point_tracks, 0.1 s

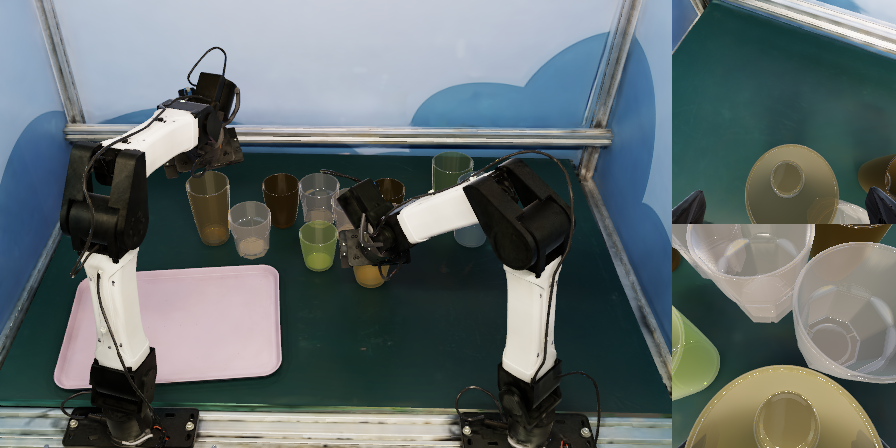R 66 50 1320, -6 14 99, 99 -7 7, 81. L -256 -121 1324, -23 14 96, 93 -24 26, 98. Camera 963, 0 -76 -65
0: (378.8, 243.7, 1.202)
1: (344.2, 252.7, 1.317)
2: (397.4, 248.8, 1.324)
10: (203.4, 144.1, 1.208)
11: (230.6, 153.3, 1.339)
12: (169.2, 166.9, 1.309)

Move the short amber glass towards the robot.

0: (389.0, 239.9, 1.158)
1: (354.8, 251.8, 1.272)
2: (406.2, 247.0, 1.279)
10: (204.8, 147.8, 1.215)
11: (229.9, 157.7, 1.346)
12: (168.9, 170.9, 1.312)
